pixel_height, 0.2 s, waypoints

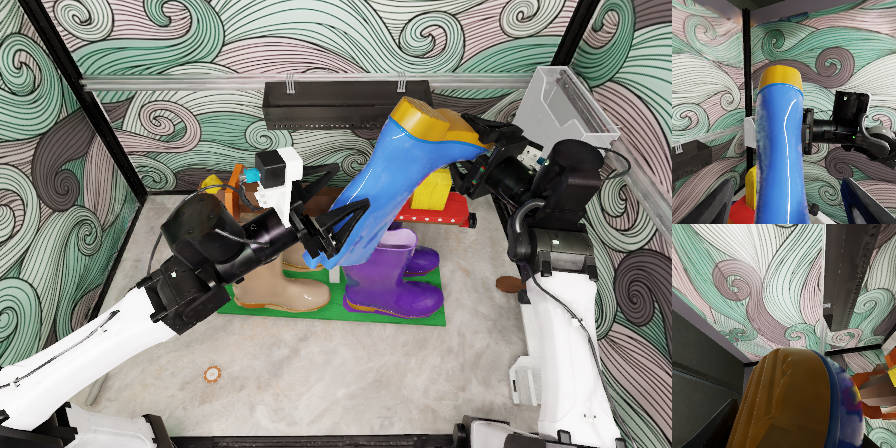R 193 385 500, -52 -6 85, -22 97 -6, 64. L 8 361 364, 85 -25 47, 48 -2 -88, 78. Camera 888, -1 77 64, 100 1 0

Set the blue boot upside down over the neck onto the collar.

R461134512504500501489 L352199499493500509501
